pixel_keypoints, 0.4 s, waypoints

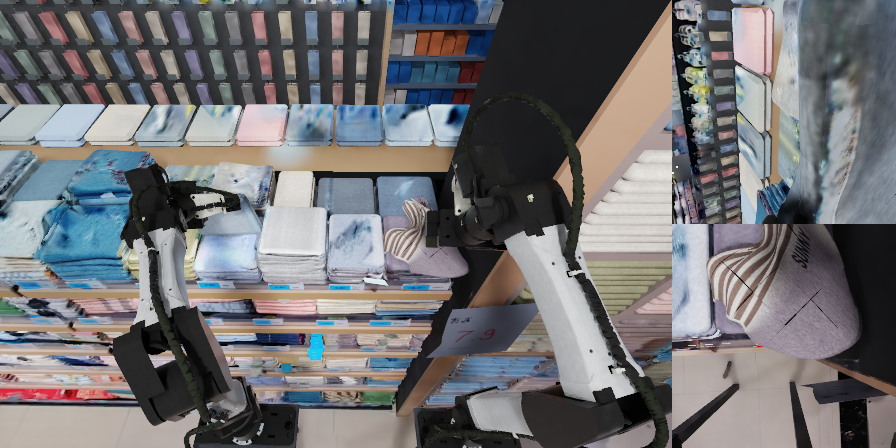R 228 23 654, 3 19 98, 100 3 -4, 93. L -308 -67 777, 5 -35 93, 5 93 35, 9. Camera 1072, 0 -64 -77

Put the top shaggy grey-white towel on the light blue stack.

R641501500 L349495544372478538372466543
